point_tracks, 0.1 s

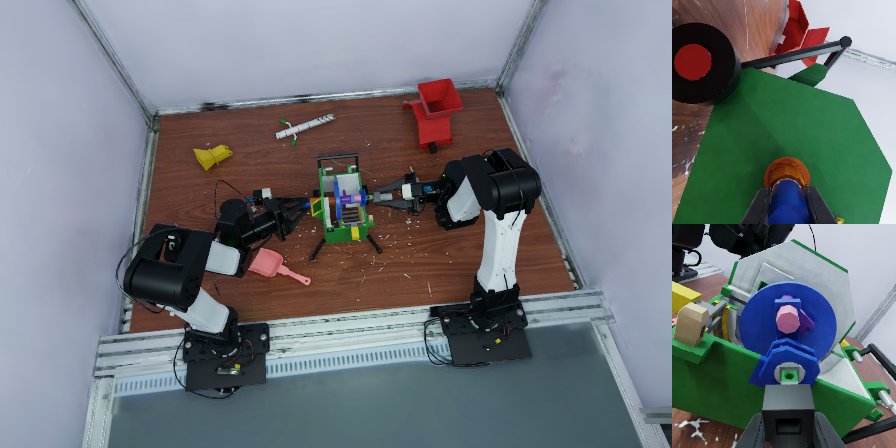R 111 -68 964, -100 10 -2, -10 -99 3, 24. L -81 -47 946, 82 -44 38, -5 -70 -71, 18. Camera 936, -2 -46 -89
0: (427.3, 192.6, 0.967)
1: (380.9, 205.8, 0.964)
2: (379.1, 188.5, 0.965)
10: (259.9, 226.6, 0.900)
11: (302.3, 199.3, 0.932)
12: (304.0, 210.7, 0.959)

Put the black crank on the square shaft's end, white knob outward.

0: (426.2, 192.8, 0.966)
1: (379.2, 201.0, 0.964)
2: (378.5, 193.0, 0.965)
10: (259.9, 226.5, 0.900)
11: (302.8, 202.0, 0.938)
12: (303.7, 208.0, 0.953)
